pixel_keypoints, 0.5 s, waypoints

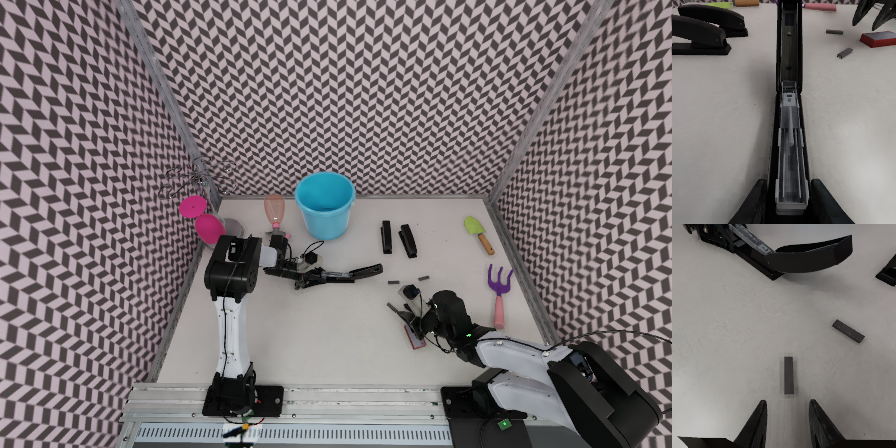R 204 260 866, -54 -3 84, 71 -55 43, 31. L -43 181 983, 93 25 27, -1 76 -65, 31. Camera 885, -2 -64 -77

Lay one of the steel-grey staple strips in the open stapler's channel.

R594645524559635525567621520 L453568500487587504488571496
